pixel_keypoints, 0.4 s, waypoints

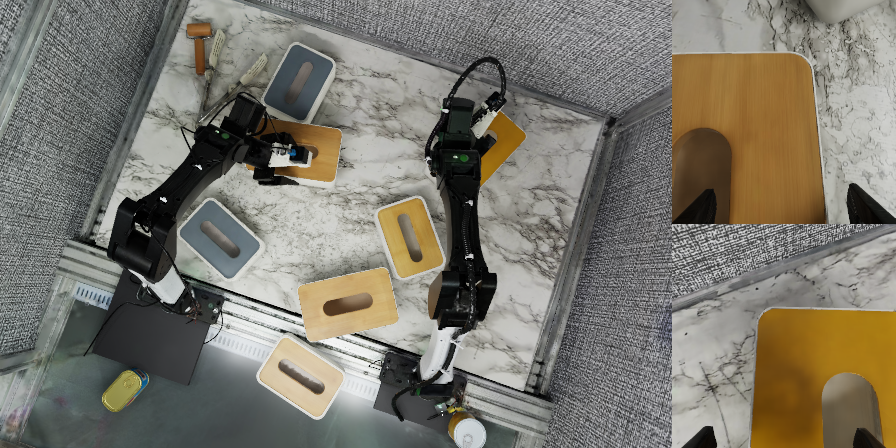R 308 -216 1098, 48 -42 77, 73 68 -8, 69. L -92 -130 1119, 69 19 69, -16 98 -12, 69. Camera 1199, 0 -10 -99

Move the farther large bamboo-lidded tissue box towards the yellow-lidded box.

R620380500622338500649374500 L419398520458444520463393519
